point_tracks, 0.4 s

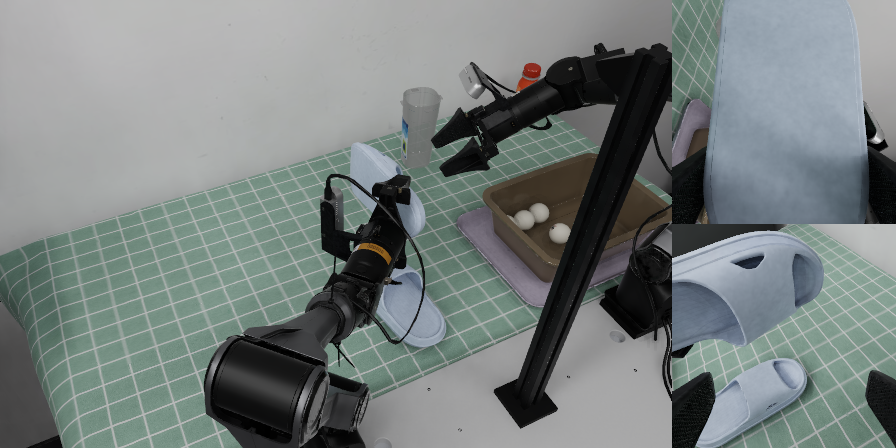R 181 -119 1040, -83 46 32, 1 -55 83, 99. L 97 -24 948, 36 -54 76, -2 -82 -57, 90. Camera 872, 0 -72 -69
0: (510.0, 115.5, 1.002)
1: (449.2, 169.8, 0.991)
2: (439.5, 137.1, 1.090)
10: (375.2, 253.3, 0.856)
11: (401.2, 176.7, 0.916)
12: (398.1, 237.2, 0.979)

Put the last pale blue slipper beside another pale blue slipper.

0: (508.4, 115.7, 1.005)
1: (456.0, 168.7, 0.966)
2: (432.5, 141.6, 1.070)
10: (380.0, 260.2, 0.845)
11: (404.7, 190.2, 0.910)
12: (413.3, 228.7, 0.947)
